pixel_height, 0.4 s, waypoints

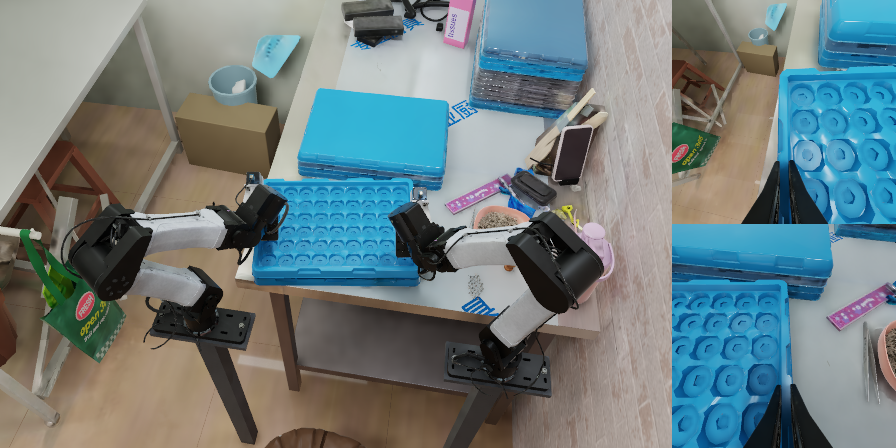R 171 1028 757, 2 66 75, 100 -2 -1, 11. L -186 1028 799, -2 69 73, 100 2 0, 11. Camera 1088, -1 79 61, 100 1 0

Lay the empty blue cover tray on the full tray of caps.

R417235055501501501494 L260221057500501499495
